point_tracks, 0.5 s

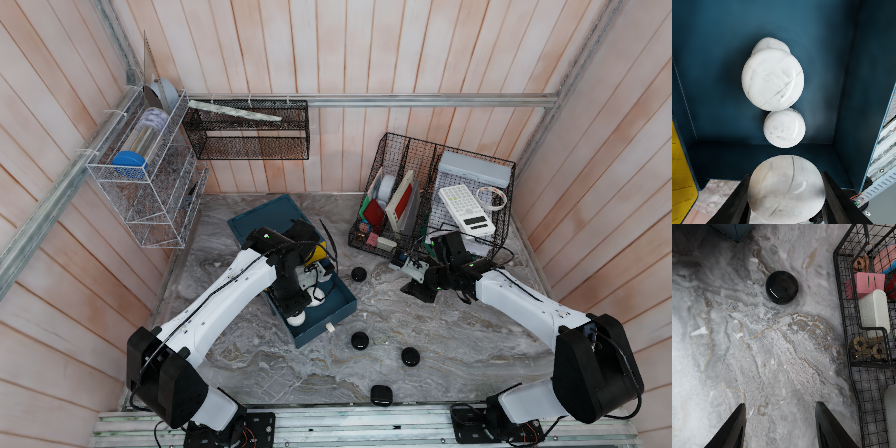R 193 156 886, -47 23 85, 44 -78 45, 50. L -103 187 767, 2 58 81, 56 67 -49, 48. Camera 888, 0 -63 -78
0: (440.5, 277.9, 0.783)
1: (403.1, 293.0, 0.870)
2: (411.9, 270.9, 0.901)
10: (284.4, 281.6, 0.670)
11: (299.3, 316.0, 0.750)
12: (284.8, 293.0, 0.784)

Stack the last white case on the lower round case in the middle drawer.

0: (440.4, 277.9, 0.783)
1: (403.1, 292.9, 0.870)
2: (411.9, 271.0, 0.901)
10: (287.9, 281.5, 0.697)
11: (301.4, 315.9, 0.774)
12: (288.4, 295.5, 0.808)
